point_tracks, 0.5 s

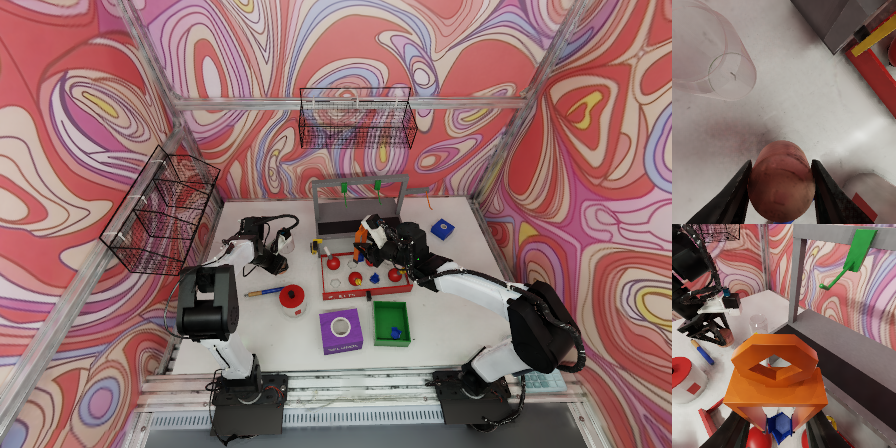R 79 52 846, -71 -24 66, 64 -60 48, 42. L -198 139 962, 29 32 90, 82 41 -41, 51. Camera 891, -1 -64 -77
0: (394.7, 252.6, 0.767)
1: (355.4, 247.1, 0.832)
2: (367.3, 234.6, 0.861)
10: (261.3, 256.3, 0.854)
11: (287.1, 268.5, 0.947)
12: (272.2, 259.1, 0.976)

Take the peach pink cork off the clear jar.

0: (394.6, 252.3, 0.767)
1: (356.6, 245.3, 0.834)
2: (365.9, 235.5, 0.857)
10: (260.6, 262.8, 0.862)
11: (286.4, 272.2, 0.959)
12: (272.0, 262.3, 0.986)
